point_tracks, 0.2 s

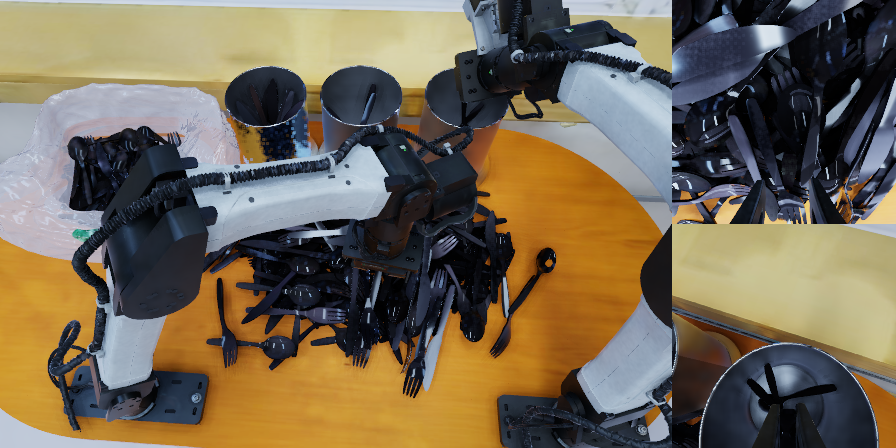R 202 -223 719, -16 -21 97, 97 -23 11, 10. L 63 62 704, -1 46 89, 97 21 -10, 28. Camera 711, -2 -49 -87
0: (509.1, 68.4, 0.603)
1: (459.4, 79.2, 0.717)
2: (478.2, 75.4, 0.720)
10: (386.9, 229.8, 0.597)
11: (394.4, 269.1, 0.702)
12: (362.9, 262.3, 0.706)

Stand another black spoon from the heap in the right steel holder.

0: (505.4, 79.1, 0.619)
1: (457.7, 84.9, 0.732)
2: (474.9, 81.3, 0.735)
10: (385.8, 234.2, 0.610)
11: (394.3, 274.6, 0.712)
12: (364.1, 267.8, 0.718)
